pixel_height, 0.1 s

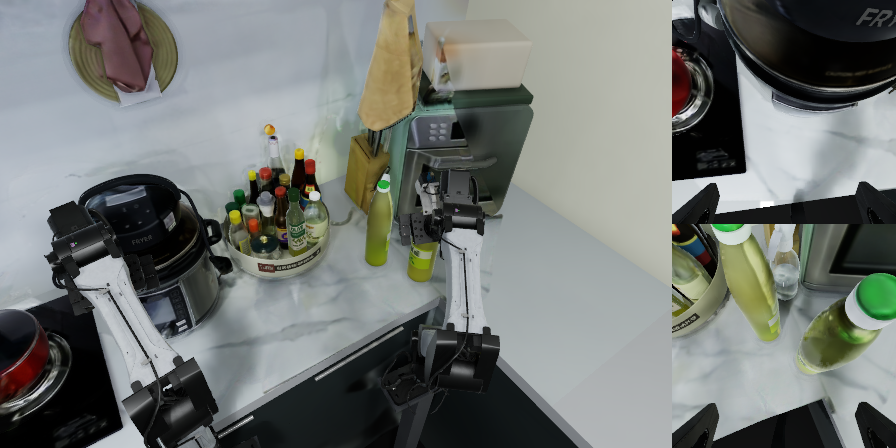R 201 709 741, -16 73 67, 98 2 21, 95. L -396 665 523, -20 88 42, 90 -1 44, 95. Camera 973, 0 68 73, 100 0 0

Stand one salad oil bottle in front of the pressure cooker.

R429229251530500505500
